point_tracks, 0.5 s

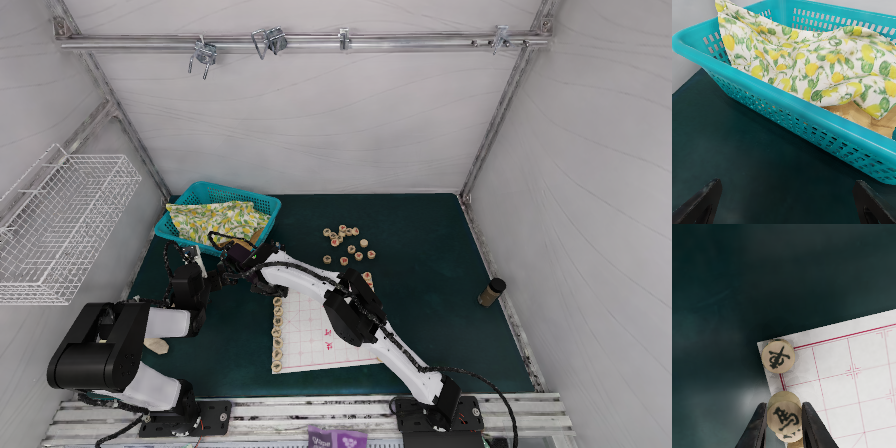R -175 191 923, 2 37 93, 99 13 -8, 24. L -391 130 926, -23 -40 89, 97 -20 16, 93. Camera 872, 0 -64 -77
0: (268.0, 279.9, 0.812)
1: (269.8, 287.1, 0.925)
2: (284.4, 289.3, 0.921)
10: (198.3, 291.6, 0.820)
11: (224.3, 263.5, 0.935)
12: (185.0, 272.0, 0.917)

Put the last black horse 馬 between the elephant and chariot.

0: (268.0, 278.1, 0.812)
1: (270.2, 285.0, 0.925)
2: (283.3, 287.1, 0.922)
10: (198.3, 291.5, 0.820)
11: (224.3, 263.5, 0.935)
12: (185.0, 271.9, 0.917)
